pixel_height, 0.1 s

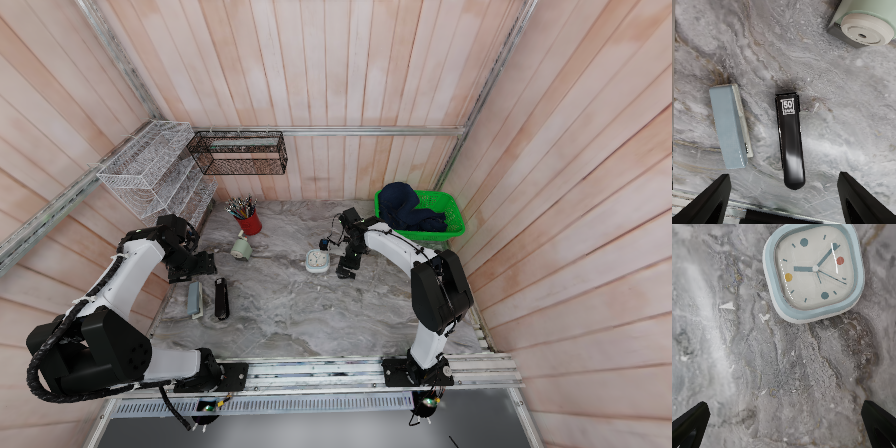R 31 699 373, -30 95 5, 21 2 98, 106. L -439 652 306, -3 99 13, 96 0 28, 75. Camera 799, 0 78 62, 100 0 0

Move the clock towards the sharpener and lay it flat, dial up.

R344262111503503504501 L202274147500500500501
